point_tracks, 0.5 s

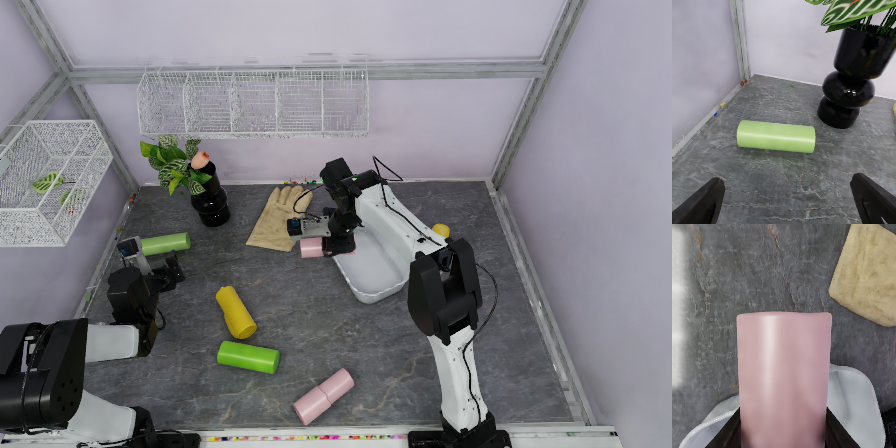R -23 53 903, -35 50 79, -11 -86 50, 39. L -434 85 904, -24 -55 80, 96 -26 11, 92. Camera 871, -1 -63 -77
0: (344.8, 220.5, 0.808)
1: (327.5, 257.5, 0.888)
2: (325.1, 235.5, 0.917)
10: (144.9, 295.5, 0.809)
11: (176.6, 253.4, 0.910)
12: (128.8, 266.4, 0.898)

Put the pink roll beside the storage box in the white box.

0: (370.6, 209.5, 0.835)
1: (350.2, 239.3, 0.925)
2: (347.2, 232.2, 0.933)
10: (150.1, 293.5, 0.786)
11: (183.4, 255.2, 0.895)
12: (135.3, 269.8, 0.883)
